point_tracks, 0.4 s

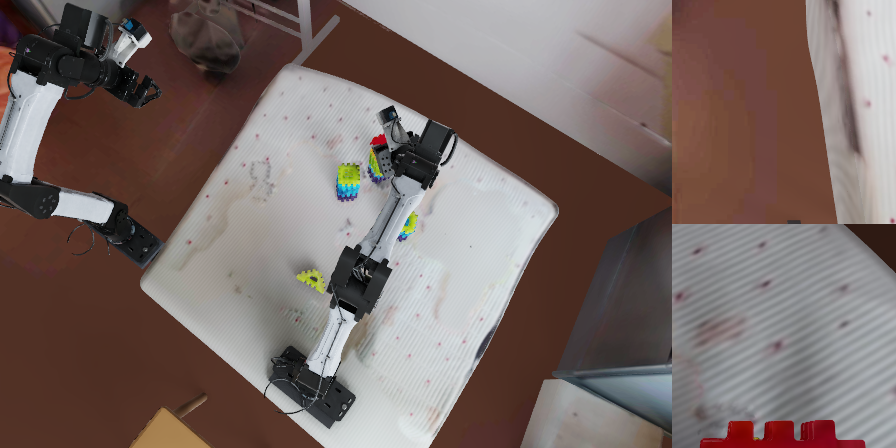R 116 -186 1166, -34 -42 84, 89 -43 15, 52. L -420 -305 1064, 29 -10 95, 80 57 -19, 94. Camera 1234, 0 -31 -95
0: (408.9, 161.0, 1.065)
1: (371.8, 150.9, 1.160)
2: (398.6, 138.6, 1.171)
10: (98.3, 70.6, 0.950)
11: (159.8, 95.4, 1.053)
12: (121.1, 67.9, 1.074)

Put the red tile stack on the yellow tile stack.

0: (409.2, 161.5, 1.067)
1: (376.3, 149.9, 1.165)
2: (396.0, 141.2, 1.173)
10: (98.4, 70.6, 0.949)
11: (159.9, 95.5, 1.053)
12: (121.1, 67.8, 1.074)
